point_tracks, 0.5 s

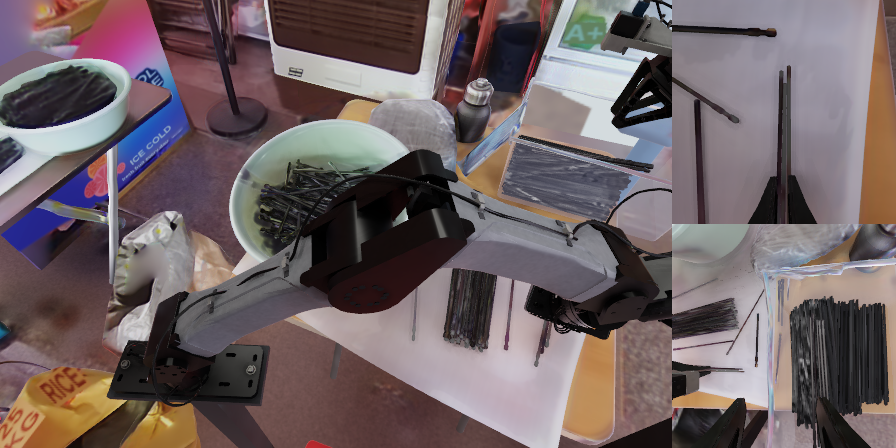R 420 -163 592, -50 49 72, 46 -55 69, 50. L 334 119 614, 25 17 95, 90 32 -29, 9. Camera 574, -3 -63 -78
0: (717.4, 48.3, 0.506)
1: (622.1, 122.4, 0.568)
2: (620.7, 105.2, 0.616)
10: (580.6, 302.6, 0.500)
11: (564.8, 305.2, 0.610)
12: (544.5, 298.0, 0.618)

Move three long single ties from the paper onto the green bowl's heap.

0: (728.1, 40.4, 0.493)
1: (627.7, 115.5, 0.556)
2: (625.6, 97.2, 0.604)
10: (579.8, 305.9, 0.501)
11: (560.8, 308.5, 0.612)
12: (547.0, 303.4, 0.618)
